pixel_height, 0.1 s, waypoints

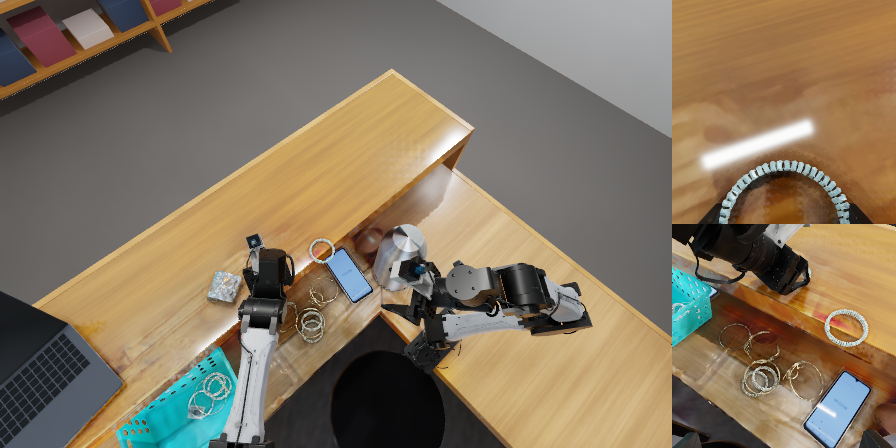R 115 706 208, -83 52 23, 27 1 96, 79. L -184 860 318, -27 69 67, 93 1 37, 60. Camera 1092, 0 89 45, 100 0 0

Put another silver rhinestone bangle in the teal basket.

R391288385500500500501 L266265230499500500495
